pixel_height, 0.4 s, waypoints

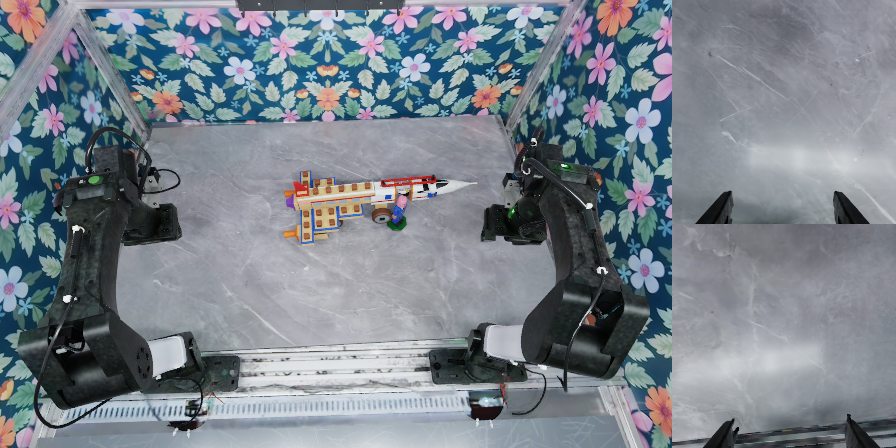R 356 706 390, -1 99 12, 99 2 -12, 64. L -352 688 386, -1 96 27, 99 -2 12, 55. Camera 877, 1 86 51, 100 -1 0

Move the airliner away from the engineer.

R501239170501502498499 L159249165486490501501
